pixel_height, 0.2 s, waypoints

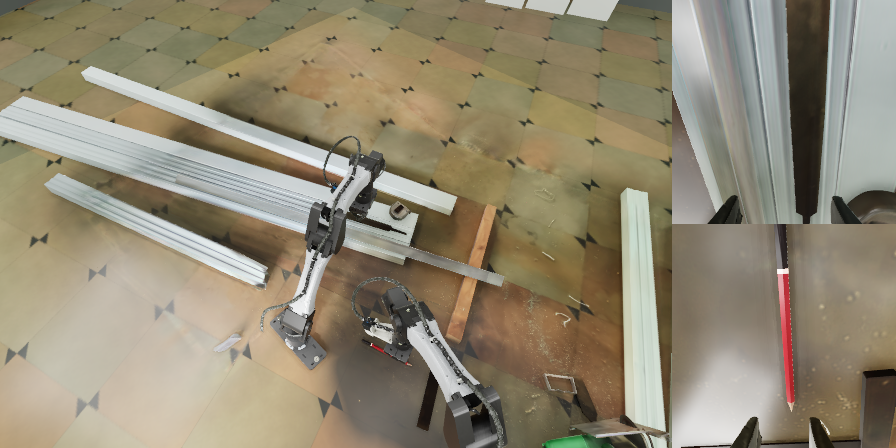R 176 1021 301, 0 100 -2, 51 2 86, 30. L 92 970 760, 3 100 6, 41 -7 91, 53. Camera 1095, 0 81 59, 100 0 0

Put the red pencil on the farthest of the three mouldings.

R399350080501500500501 L363213126499502500501
